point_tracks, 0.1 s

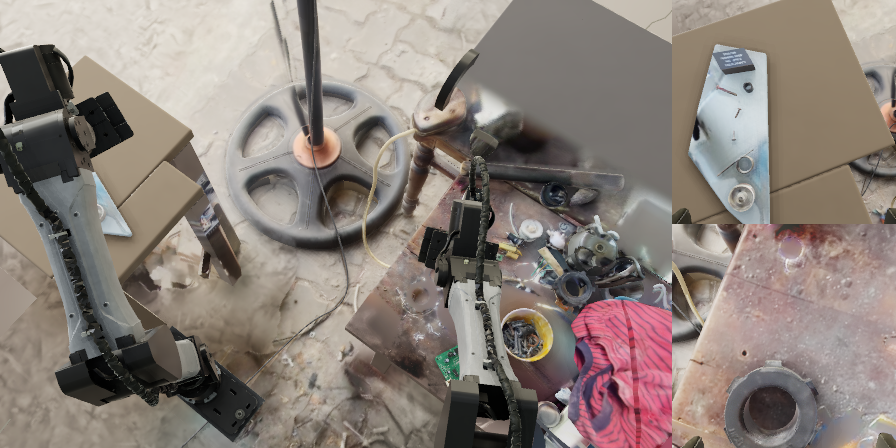R 215 41 1068, 14 -14 98, 96 24 -10, 83. L -355 -120 822, -30 -16 94, 84 -51 18, 93. Camera 1067, 0 -34 -94
0: (460.5, 260.2, 0.950)
1: (427.9, 239.7, 1.073)
2: (484.4, 253.8, 1.062)
10: (67.7, 139.0, 0.710)
11: (115.4, 117.2, 0.833)
12: (39.9, 157.1, 0.812)

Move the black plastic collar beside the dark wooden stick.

0: (456.5, 258.8, 0.953)
1: (423.8, 236.9, 1.075)
2: (480.1, 249.5, 1.066)
10: (67.9, 139.2, 0.710)
11: (115.5, 117.3, 0.833)
12: (40.1, 157.2, 0.812)
